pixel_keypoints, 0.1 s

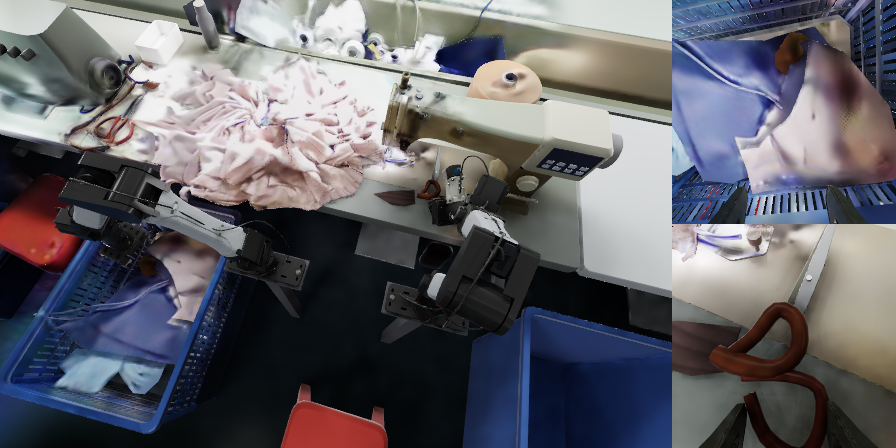R 288 -53 897, -13 -26 96, 99 -13 10, 55. L -589 80 956, -18 38 91, 40 -81 42, 54. Camera 833, 0 -42 -91

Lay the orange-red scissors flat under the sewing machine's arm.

R621474516598461519610462512 L282519500309523502290559498
